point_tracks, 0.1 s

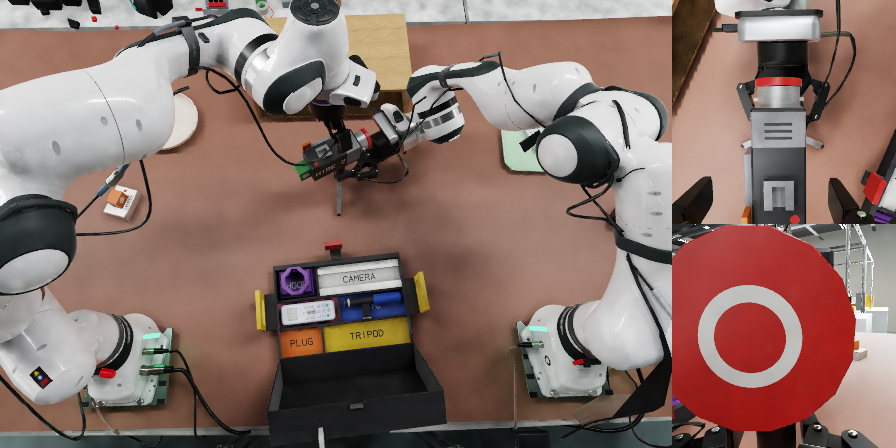R 0 -140 1038, -87 48 -10, -49 -83 29, 46. L -7 -197 893, 7 30 95, 47 84 -29, 90. Camera 1048, 0 -33 -94
0: (375.8, 148.7, 1.050)
1: (342.1, 180.1, 1.029)
2: (329.8, 160.1, 1.047)
10: (328.0, 104.3, 0.779)
11: (344.3, 154.8, 0.877)
12: (321.5, 116.9, 0.909)

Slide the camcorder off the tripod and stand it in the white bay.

0: (373.7, 149.4, 1.053)
1: (339.5, 180.3, 1.033)
2: (327.7, 160.4, 1.052)
10: (327.9, 104.4, 0.779)
11: (344.3, 154.9, 0.877)
12: (321.5, 117.0, 0.909)
